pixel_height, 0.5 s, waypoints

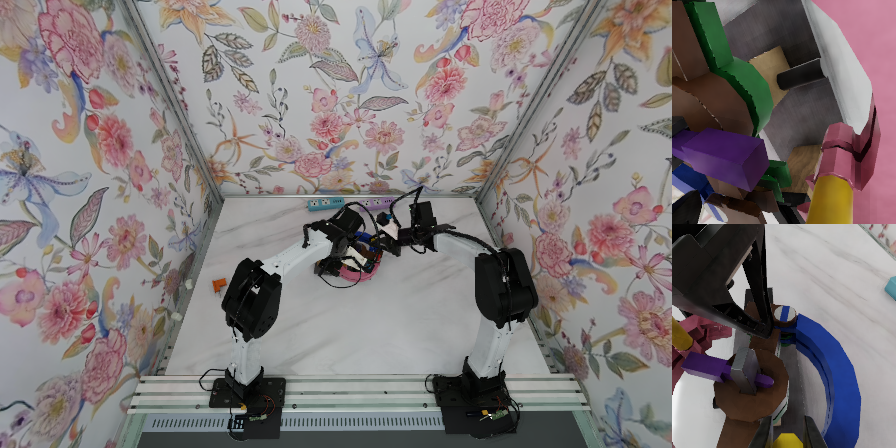R 125 757 543, -86 47 18, 21 0 98, 17. L 18 778 501, 10 92 38, -49 38 -78, 94. Camera 892, 0 77 63, 100 0 0

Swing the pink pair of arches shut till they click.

R373242135500500500501 L341250117500507499499
